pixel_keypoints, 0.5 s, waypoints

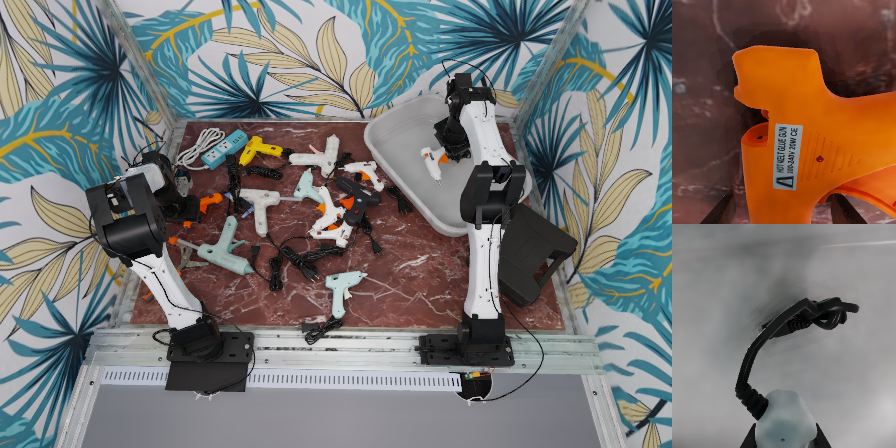R 322 -217 1061, 9 25 96, 48 84 -26, 26. L -424 -12 1060, 2 40 91, 100 -3 -1, 54. Camera 928, -2 -49 -87

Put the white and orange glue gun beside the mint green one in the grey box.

R604386567596420550600427553 L336466503369493503340495503
